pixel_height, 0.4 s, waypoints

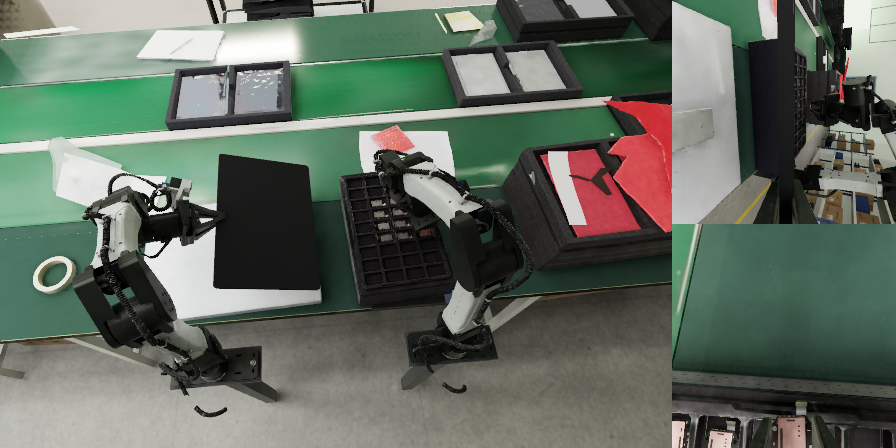R 228 845 483, 54 83 11, 22 -1 -98, 24. L -282 754 438, 85 36 39, 37 -93 4, 7. Camera 967, -2 87 48, 100 2 0

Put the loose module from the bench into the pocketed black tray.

R427215127501506495493 L219217213500500500493
